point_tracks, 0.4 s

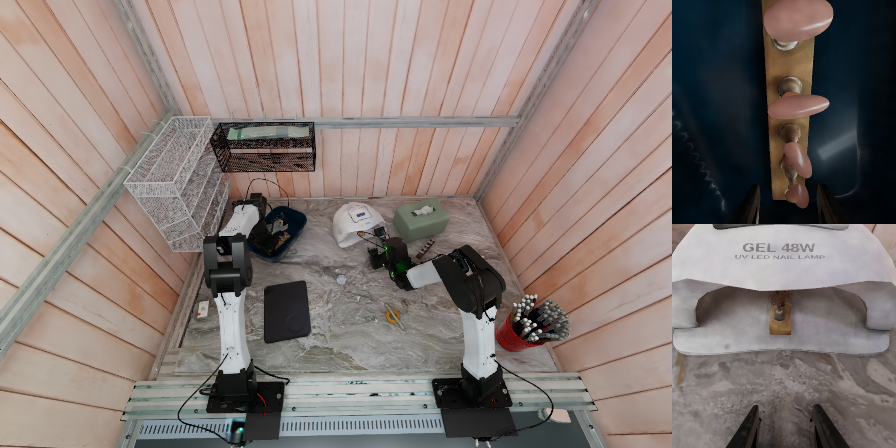R 144 92 1025, -34 -30 89, 92 -31 25, 35. L -256 95 1024, 5 59 81, 78 48 -40, 38. Camera 871, 0 -64 -77
0: (390.1, 261.5, 0.918)
1: (367.3, 250.7, 1.019)
2: (380.2, 245.9, 1.032)
10: (259.7, 231.1, 0.927)
11: (273.9, 252.9, 1.012)
12: (263.6, 245.1, 1.035)

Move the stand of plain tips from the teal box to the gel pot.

0: (396.7, 267.9, 0.880)
1: (372.1, 254.7, 0.978)
2: (385.4, 249.6, 0.992)
10: (260.6, 231.9, 0.932)
11: (274.8, 253.6, 1.017)
12: (264.3, 245.9, 1.040)
